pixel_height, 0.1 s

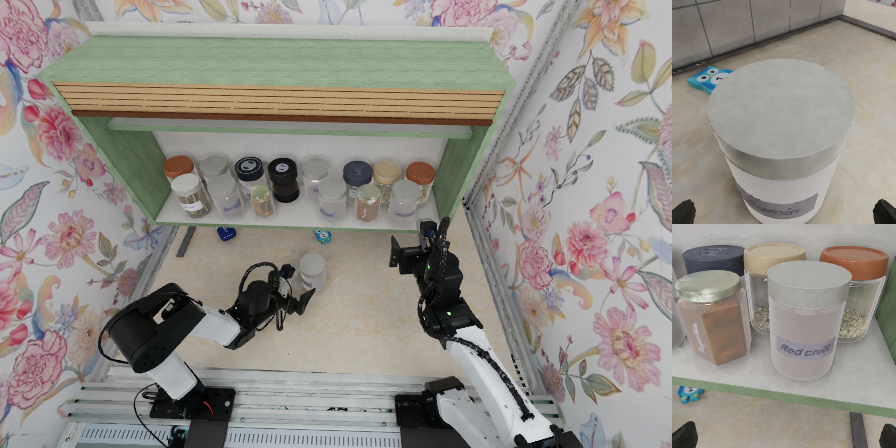R 194 618 455, -10 19 98, 99 0 10, 94. L -106 811 433, 60 33 73, 77 0 -64, 94. Camera 891, 0 78 63, 100 0 0

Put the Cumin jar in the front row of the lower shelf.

R412239273500500500501 L306275089506499494501
